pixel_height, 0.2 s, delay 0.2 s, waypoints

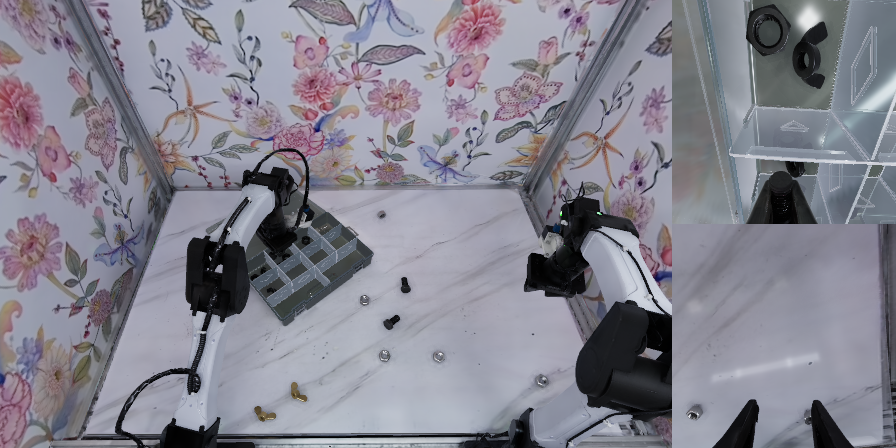R 434 732 429, 0 99 13, 97 3 -25, 40. L -157 816 597, -1 100 2, 67 3 -74, 15. Camera 870, -1 76 64, 100 1 0

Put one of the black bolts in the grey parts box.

R538289137499500500499 L281253045499502498485
